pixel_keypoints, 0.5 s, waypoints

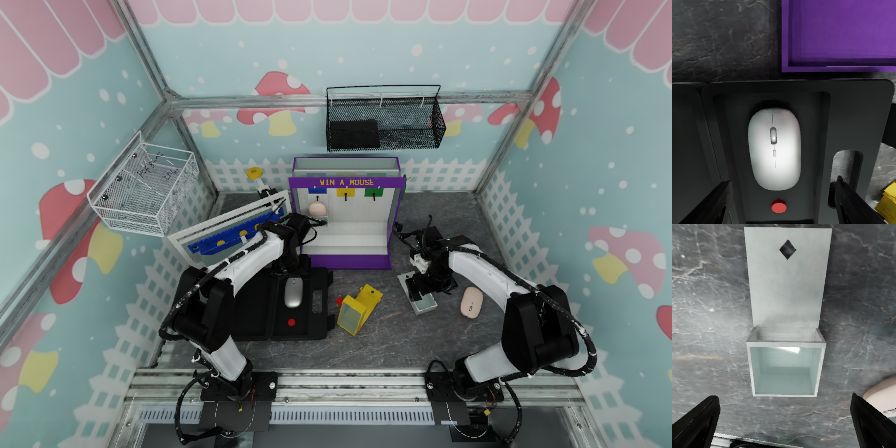R 277 211 856, 0 63 78, 95 -24 19, 91. L -131 164 876, 2 56 83, 100 1 -3, 71. Camera 881, -1 -62 -78

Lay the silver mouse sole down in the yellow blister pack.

R600574500572610499606594501 L451553521472582514441582509
